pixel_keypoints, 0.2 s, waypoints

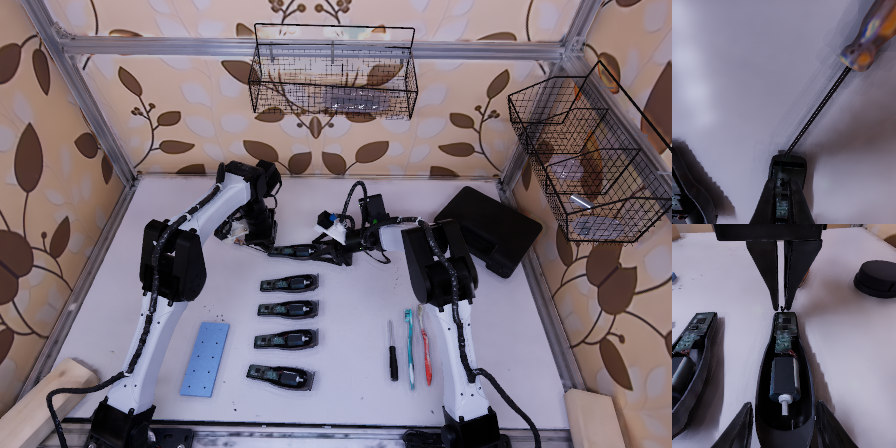R -50 66 1024, -91 21 36, 8 -76 65, 41. L -173 58 1023, 11 65 75, -3 -75 66, 5. Camera 862, 0 -64 -77

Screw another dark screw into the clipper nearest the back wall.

R524524500480550503482526498 L422489505434531502434539508
